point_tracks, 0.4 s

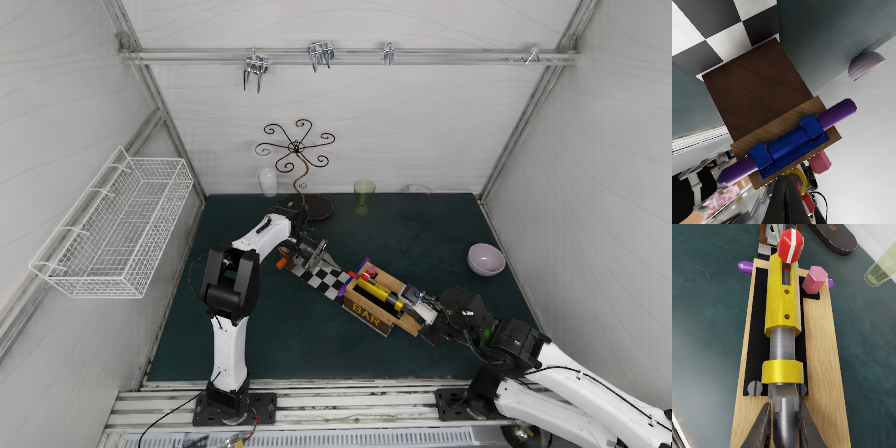R 194 215 748, -47 -1 88, 58 -76 30, 18. L 3 126 866, 81 54 23, 54 -84 7, 0. Camera 887, 1 -65 -76
0: (452.4, 324.6, 0.642)
1: (409.5, 316.4, 0.743)
2: (417.2, 303.4, 0.754)
10: (302.3, 246.0, 0.839)
11: (338.9, 264.6, 0.867)
12: (335.2, 270.5, 0.866)

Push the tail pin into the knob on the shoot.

0: (452.3, 324.5, 0.642)
1: (410.0, 315.7, 0.743)
2: (416.8, 304.2, 0.753)
10: (303.6, 245.8, 0.831)
11: (342.0, 263.8, 0.848)
12: (338.4, 269.9, 0.847)
